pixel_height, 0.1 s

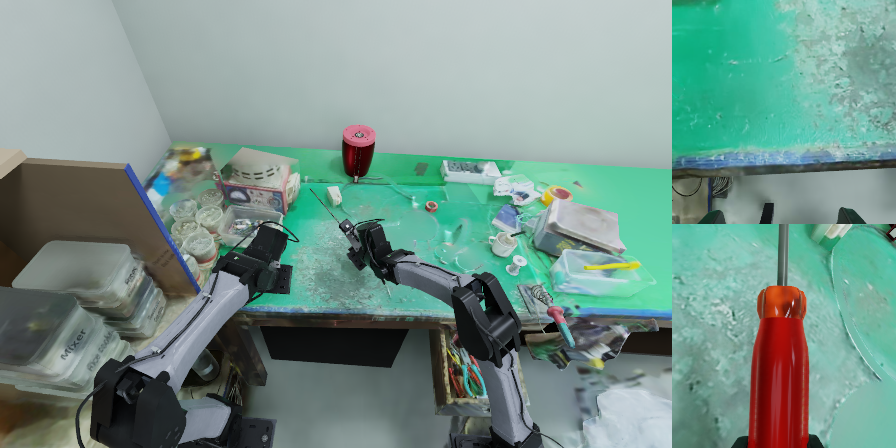R 90 765 610, -21 61 77, 75 -40 52, 25. L -138 685 431, 3 87 49, 100 0 -7, 54. Camera 868, 2 74 67, 100 -3 0

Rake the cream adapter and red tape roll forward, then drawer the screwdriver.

R359218167537497481475 L275279183500500500501
